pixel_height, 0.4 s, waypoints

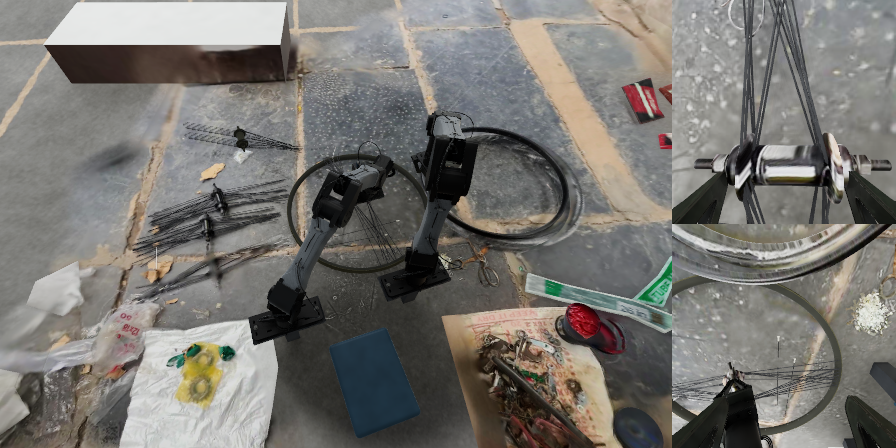R 302 904 758, 0 100 -2, 32 -2 -95, 92. L 93 1069 811, -19 91 36, 93 5 36, 91. Camera 1143, 0 84 54, 100 0 0

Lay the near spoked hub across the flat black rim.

R426181239500500500501 L362192104504501497501
